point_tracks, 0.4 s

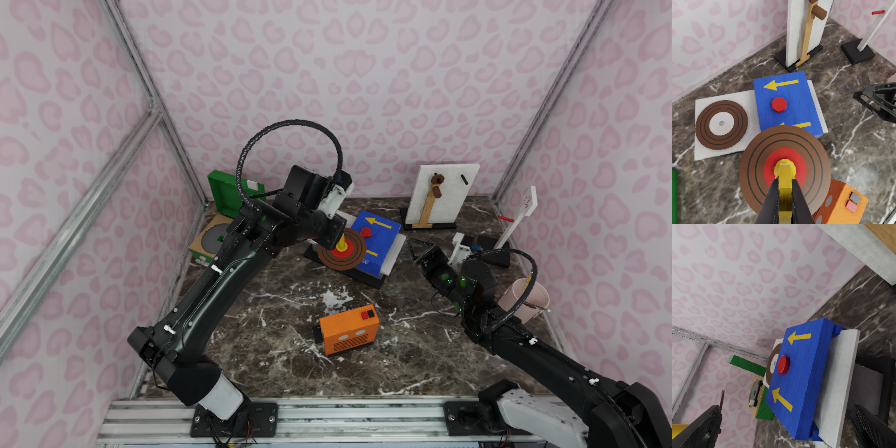R 211 69 796, -44 -57 70, 49 50 71, 92. L 4 3 691, 47 2 88, 77 47 -42, 8. Camera 887, 0 -64 -77
0: (450.3, 283.4, 0.712)
1: (411.0, 240.7, 0.756)
2: (424.1, 259.7, 0.836)
10: (308.5, 224.4, 0.585)
11: (342.7, 228.2, 0.685)
12: (333.0, 222.2, 0.697)

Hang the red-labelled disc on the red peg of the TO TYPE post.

0: (437.9, 290.3, 0.692)
1: (397.3, 245.9, 0.721)
2: (403.1, 267.3, 0.808)
10: (311.7, 226.6, 0.594)
11: (340.9, 233.4, 0.698)
12: (334.1, 229.0, 0.706)
